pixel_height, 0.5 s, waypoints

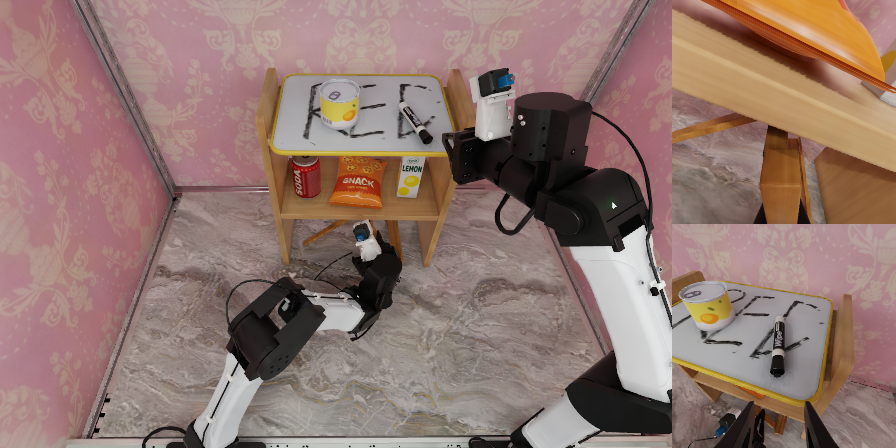R 191 379 487, -28 32 91, 95 -1 30, 36. L 95 743 569, 4 11 99, 91 -42 1, 14. Camera 882, 0 77 63, 100 0 0

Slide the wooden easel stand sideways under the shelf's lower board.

R458137503500500500499 L379230139499505499486
